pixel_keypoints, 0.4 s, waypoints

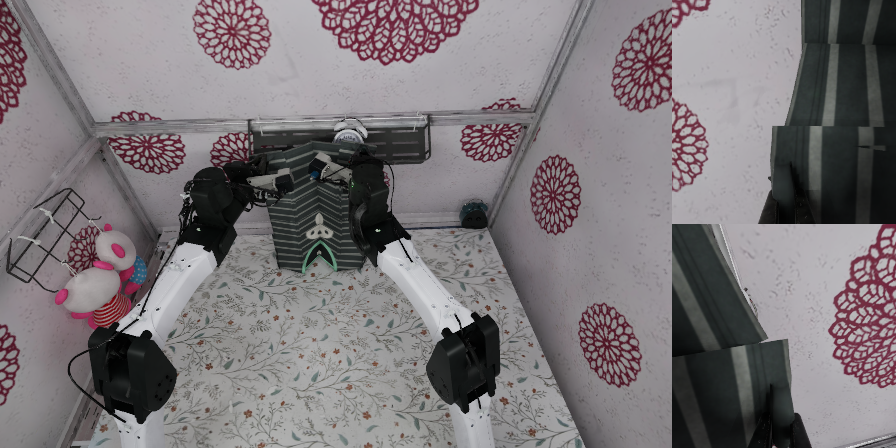R 58 -163 775, 3 -81 58, 19 -57 -80, 11. L -168 -148 796, 34 -75 57, 24 66 71, 11. Camera 887, -2 -69 -72

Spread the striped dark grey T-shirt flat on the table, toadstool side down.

R531491433526437450528427464 L392497417423441420420431430
